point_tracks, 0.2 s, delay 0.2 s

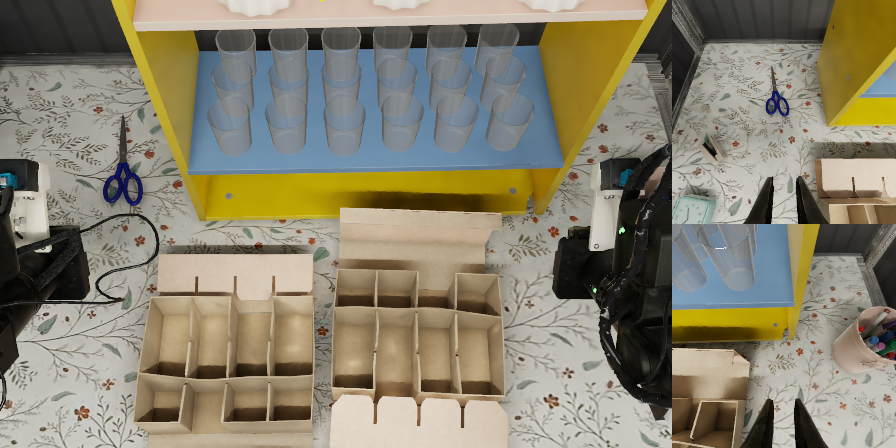R 280 14 746, 2 -38 92, 100 1 -2, 14. L -307 13 741, 0 -40 91, 100 0 0, 15. Camera 869, 0 -46 -89
0: (621.8, 286.3, 0.635)
1: (566.5, 236.4, 0.746)
2: (597.0, 236.6, 0.745)
10: (17.6, 287.6, 0.631)
11: (80.0, 235.4, 0.741)
12: (49.3, 235.4, 0.741)

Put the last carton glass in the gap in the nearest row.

0: (622.8, 288.0, 0.632)
1: (565.4, 236.0, 0.742)
2: (595.8, 235.9, 0.742)
10: (17.5, 287.5, 0.631)
11: (79.6, 235.2, 0.741)
12: (49.6, 235.2, 0.741)
